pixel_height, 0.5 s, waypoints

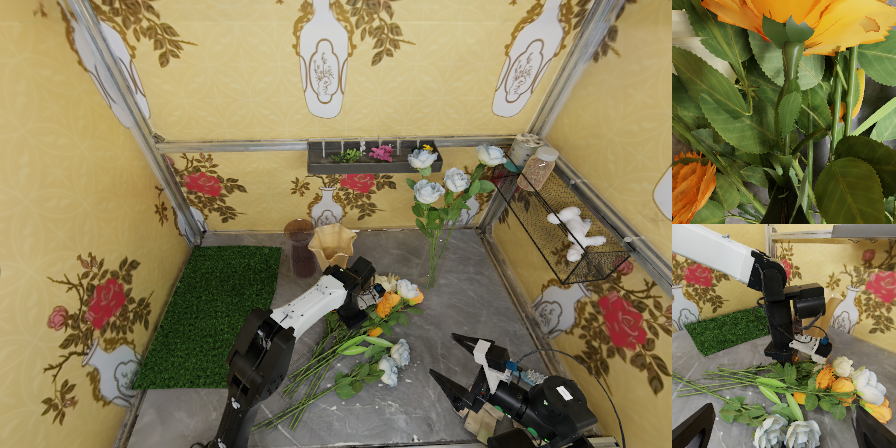R 227 616 218, -75 12 66, 66 -1 75, 94. L 45 812 392, 15 99 8, 50 -1 -87, 0. Camera 877, 0 72 70, 100 0 0

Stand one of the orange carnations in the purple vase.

R447356261500500500501 L338272282539484467499
